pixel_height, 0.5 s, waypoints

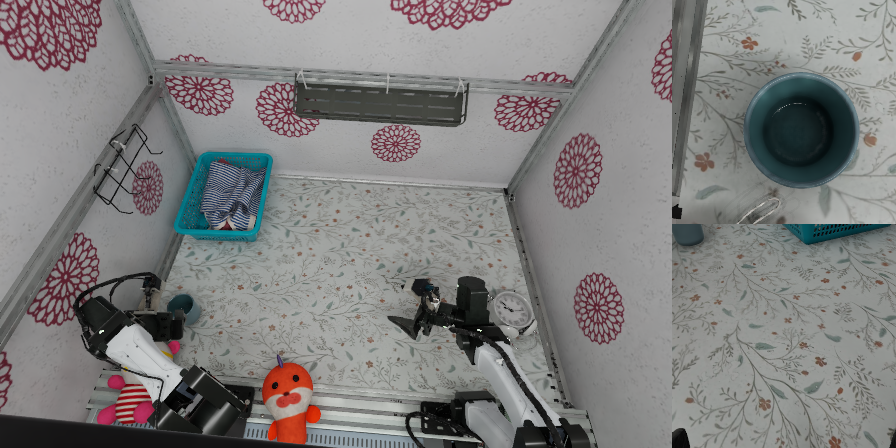R 165 826 336, -83 38 41, 45 2 89, 92. L -427 858 304, -2 85 53, 100 1 2, 92. Camera 972, 1 82 57, 100 -1 0

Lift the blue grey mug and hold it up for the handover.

R398302153502496502500 L167319115502501498500
